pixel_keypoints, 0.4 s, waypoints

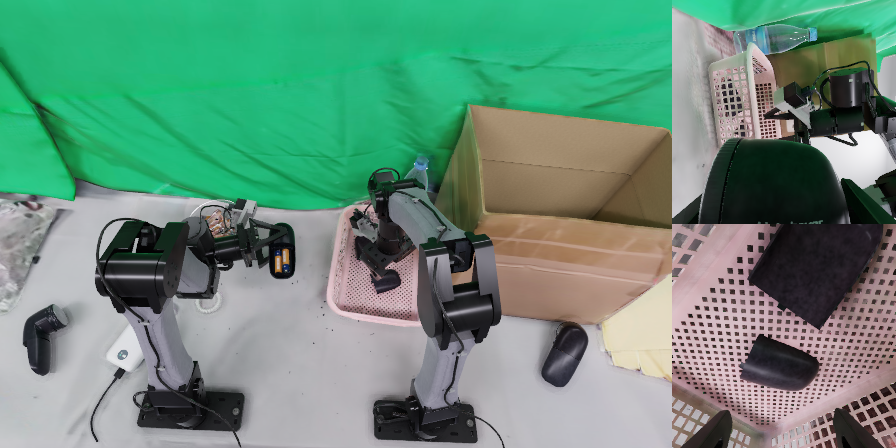R 118 96 909, 4 60 80, 75 -54 37, 71. L -121 34 874, 97 -18 17, 8 -45 -89, 76. Camera 877, 2 -55 -84

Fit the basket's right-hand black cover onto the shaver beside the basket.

R561517501542588484557541511 L392538500446515522447531480
